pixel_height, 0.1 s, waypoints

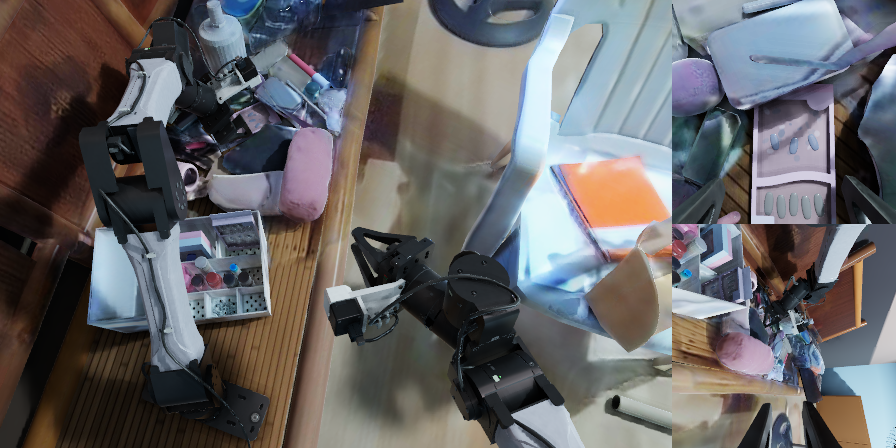R 32 560 212, -66 28 70, 6 -91 42, 23. L -204 770 567, 42 86 29, 52 3 -85, 87. Camera 803, 0 92 39, 100 0 0

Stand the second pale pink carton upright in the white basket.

R361243243500500500499 L236122022498501500501
